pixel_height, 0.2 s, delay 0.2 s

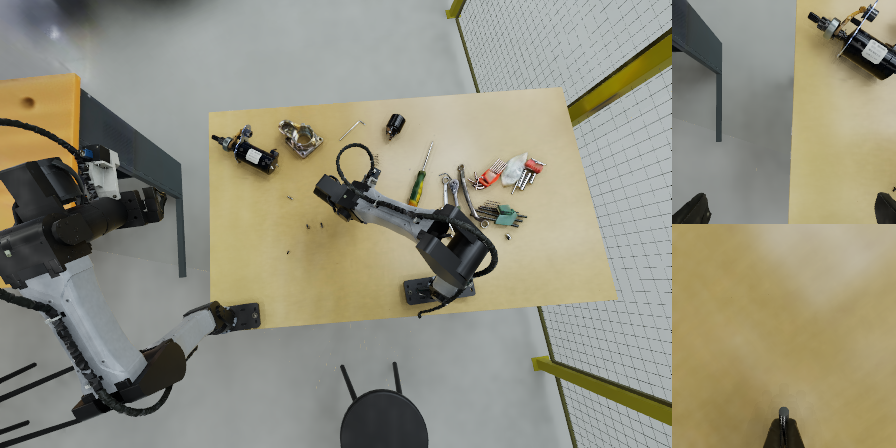R 71 877 226, 19 94 29, 87 -2 -50, 4. L -400 591 161, -7 88 48, 99 0 13, 93. Camera 915, 0 98 19, 100 0 0

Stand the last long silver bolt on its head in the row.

R342208073571461485496 L139201324500500500501
